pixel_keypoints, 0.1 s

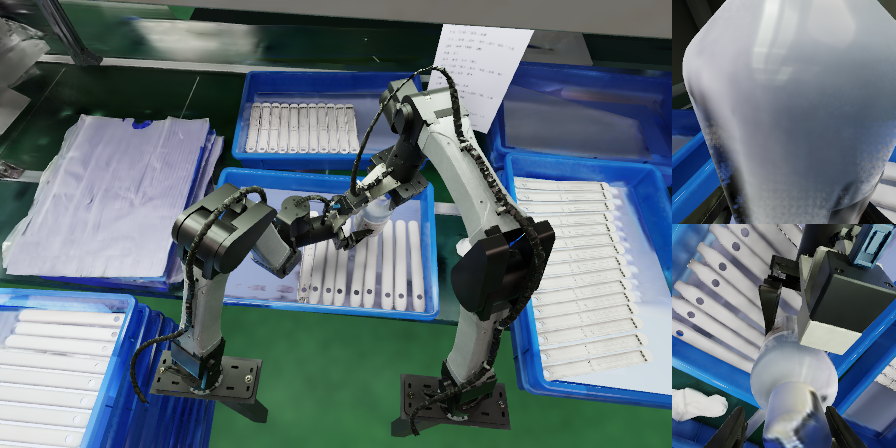R 98 -57 771, -19 45 87, -57 -78 27, 53. L 71 -18 881, 93 -25 27, 33 89 -32, 70. Camera 874, 2 -53 -85

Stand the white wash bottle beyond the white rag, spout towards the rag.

R568403506557473509537437504 L481508500535504507527474493
